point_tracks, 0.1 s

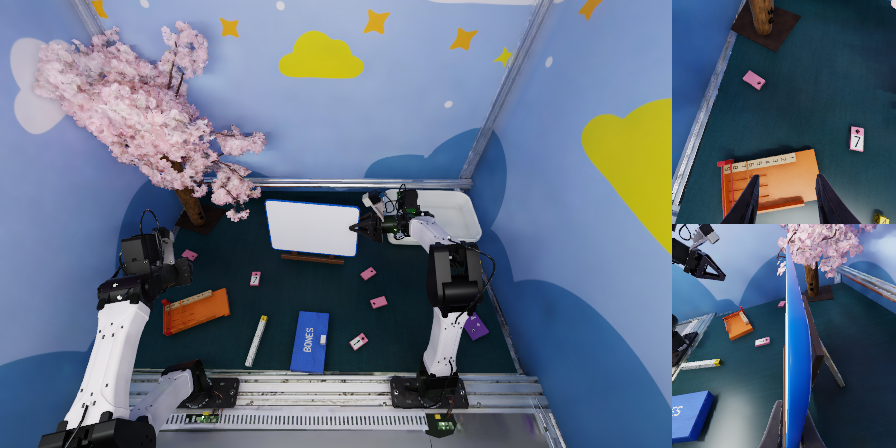R 55 7 901, -98 6 20, 12 -60 79, 7. L -419 121 778, -13 -2 99, 98 -15 13, 40. Camera 894, 1 -63 -78
0: (392.2, 223.9, 0.878)
1: (353.1, 228.8, 0.890)
2: (353.7, 223.7, 0.912)
10: (160.8, 277.8, 0.660)
11: (193.2, 266.7, 0.782)
12: (169.9, 270.4, 0.775)

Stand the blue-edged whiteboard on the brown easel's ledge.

0: (392.4, 224.6, 0.878)
1: (353.3, 228.9, 0.891)
2: (353.7, 225.1, 0.908)
10: (160.9, 277.8, 0.660)
11: (193.4, 266.7, 0.782)
12: (169.7, 270.5, 0.774)
